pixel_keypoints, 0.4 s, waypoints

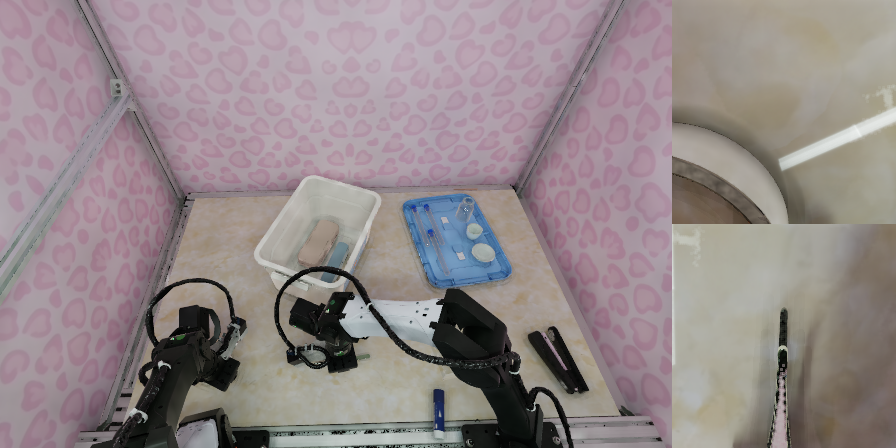R 7 325 855, 1 63 78, -20 -76 62, 38. L -259 350 838, 9 51 86, 92 30 -27, 39. Camera 885, -2 -63 -77

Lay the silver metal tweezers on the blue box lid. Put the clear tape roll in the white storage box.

R503675502506723499501683505 L372706502400726504383713501
